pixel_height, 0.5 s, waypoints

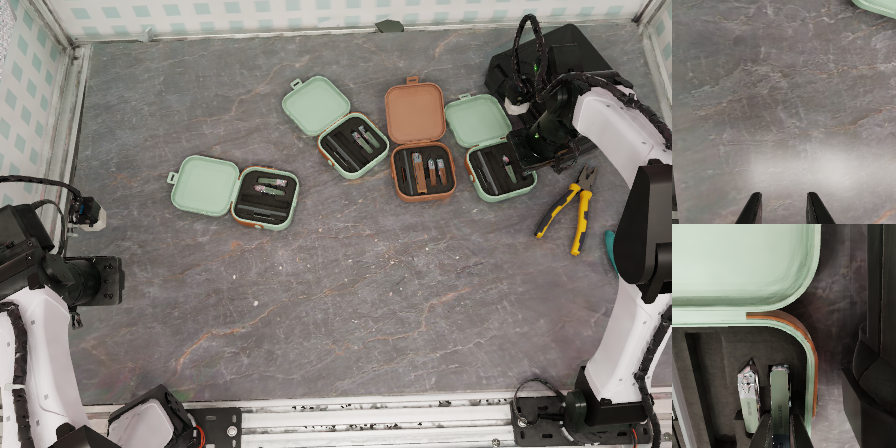R 313 846 451, -3 99 11, 96 0 28, 11. L -354 779 227, 0 94 34, 100 0 2, 27. Camera 880, -2 93 37, 100 2 0

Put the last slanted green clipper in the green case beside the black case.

R525167028497500499489 L109278101500500500501
